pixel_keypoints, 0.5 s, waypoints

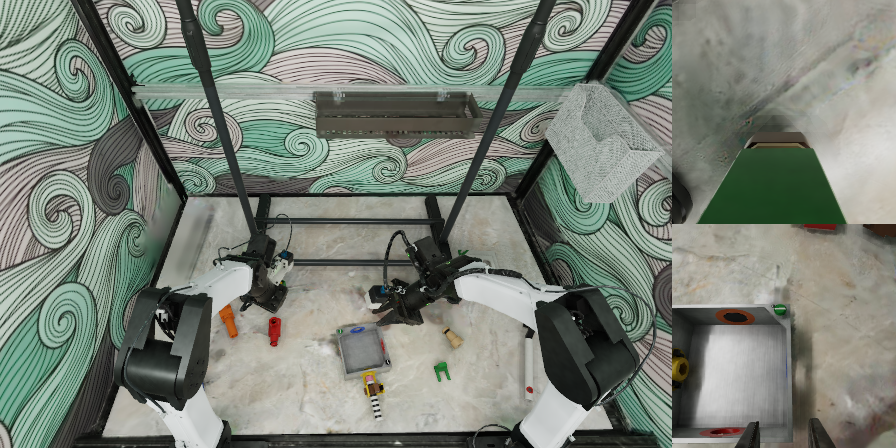R 104 221 796, -70 55 47, -19 -77 61, 25. L -165 201 878, 11 45 89, 89 35 -29, 34. Camera 844, 1 -63 -78

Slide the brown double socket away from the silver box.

R584604499546649503541627497 L421593524440609530434605519
